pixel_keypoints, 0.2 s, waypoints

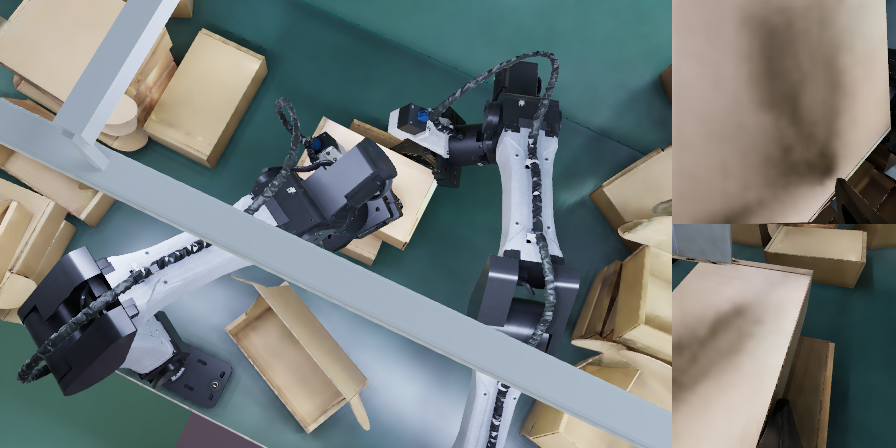R 89 -104 1019, -83 2 56, 15 -96 25, 0. L 55 -12 980, 45 4 89, 80 -45 -38, 69. Camera 1063, 0 -24 -97

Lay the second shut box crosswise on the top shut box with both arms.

R647377517572400520573377521 L490495505546480515496522504
